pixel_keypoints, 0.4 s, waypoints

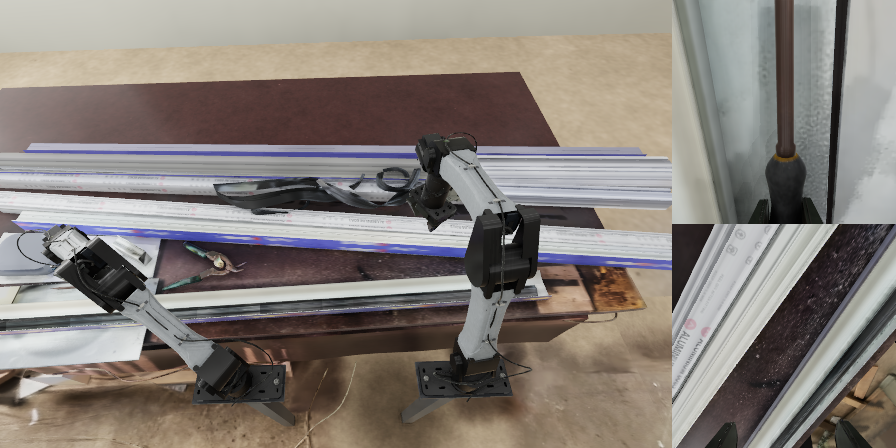R 233 -9 912, 2 56 83, 52 70 -48, 56. L -659 177 1027, -10 56 82, -2 -83 56, 19. Camera 974, -2 -56 -83

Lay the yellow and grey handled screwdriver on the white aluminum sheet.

R599451500580480500598510500 L260563509280586502277596513
